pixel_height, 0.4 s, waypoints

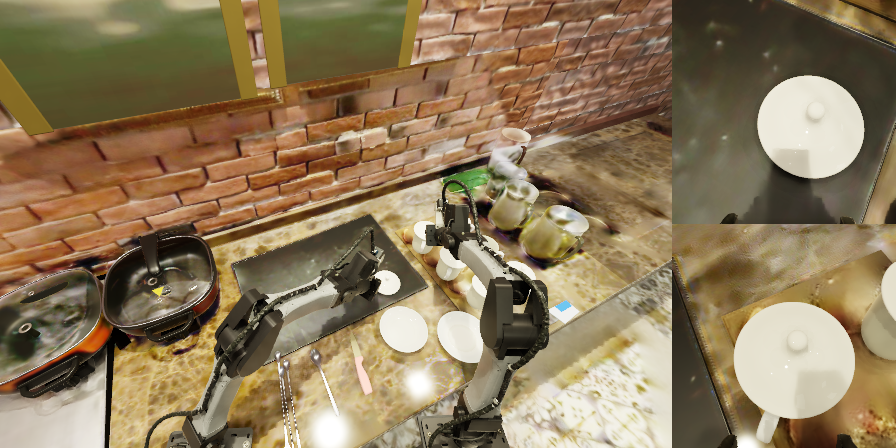R 340 728 659, 1 66 75, 100 -2 0, 45. L 122 793 509, 44 71 55, 79 -2 -61, 46. Camera 900, 1 72 69, 100 -1 0

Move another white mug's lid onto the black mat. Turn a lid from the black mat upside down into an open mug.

R435231167505503500501 L378280093511516494500
